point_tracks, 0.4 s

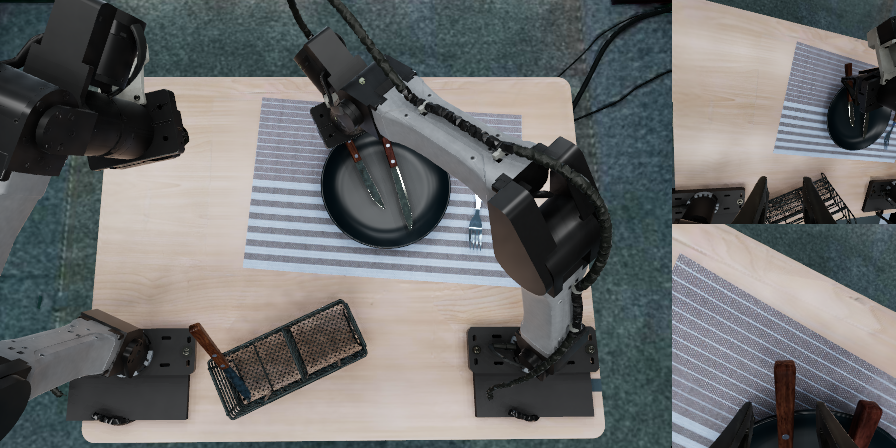R 9 -162 851, -13 -6 99, 90 -43 9, 45. L -192 -99 616, 18 -7 98, 97 -17 -19, 26. Camera 858, 1 -20 -98
0: (353.7, 111.7, 0.732)
1: (323.1, 130.9, 0.848)
2: (359.5, 114.1, 0.854)
10: (108.7, 126.9, 0.498)
11: (188.8, 134.2, 0.612)
12: (152.6, 142.2, 0.621)

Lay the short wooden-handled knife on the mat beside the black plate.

0: (353.8, 113.8, 0.740)
1: (324.8, 129.7, 0.856)
2: (355.9, 115.5, 0.861)
10: (108.7, 126.9, 0.498)
11: (189.1, 134.2, 0.612)
12: (152.3, 142.3, 0.621)
